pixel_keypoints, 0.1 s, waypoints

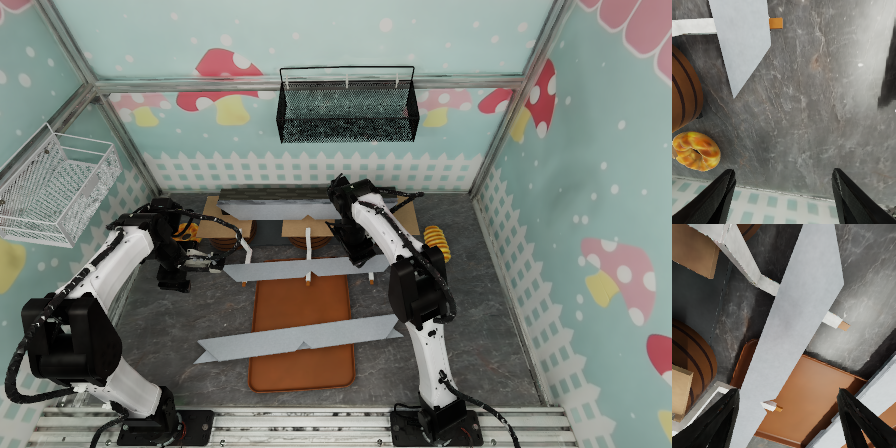R 45 82 932, 1 59 81, 48 71 -52, 78. L -384 130 878, -1 50 86, 0 86 -50, 78. Camera 894, 0 -63 -78

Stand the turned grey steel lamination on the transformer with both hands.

R522503502502530490538548520 L363537516376590518381543512
